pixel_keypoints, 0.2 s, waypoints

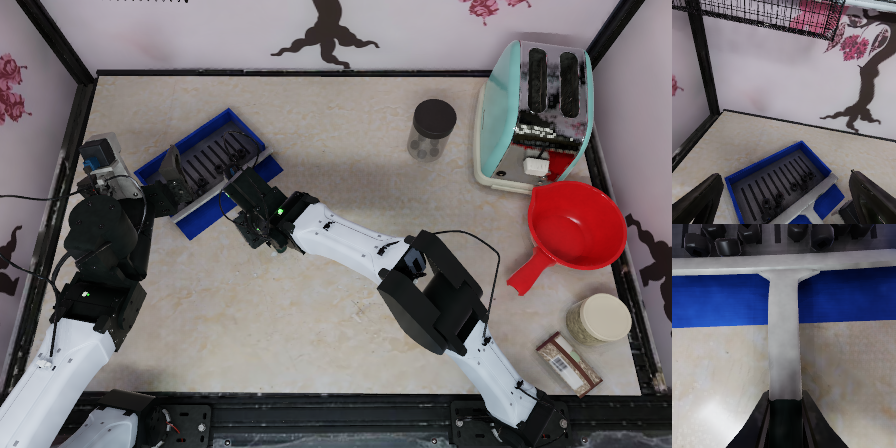R -157 -12 919, -37 -3 93, 76 -58 29, 20. L -290 -96 702, -10 -83 55, 98 -17 -7, 93. Camera 875, 0 -40 -92

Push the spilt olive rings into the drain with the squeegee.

R433482462414486470422477464 L297503500
